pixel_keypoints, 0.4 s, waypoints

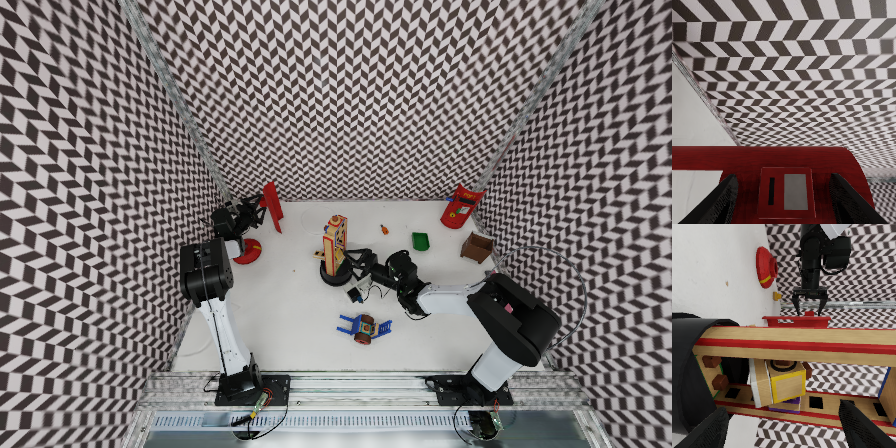R 42 120 752, -83 -28 48, -17 -69 -71, 79. L -295 -82 905, 46 -69 56, -1 -64 -77, 66. Camera 797, -1 -63 -78

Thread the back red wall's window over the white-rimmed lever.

R546576500515568504511540495 L405500500423458503428478494
